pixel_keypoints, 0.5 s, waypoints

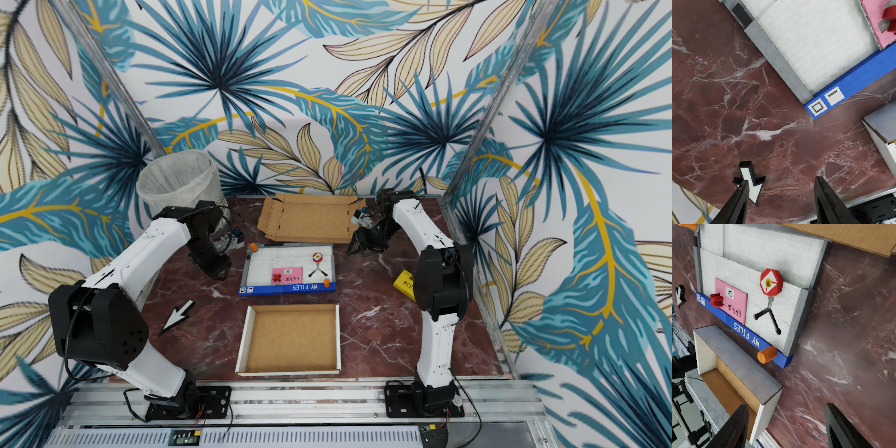R 65 92 787, -61 60 52, 74 18 65, 55. L -352 145 737, -4 64 77, 81 47 -35, 46. Camera 798, 1 -62 -78

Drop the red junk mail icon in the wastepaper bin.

R546510499511541496529545503 L415514526438551533422532539
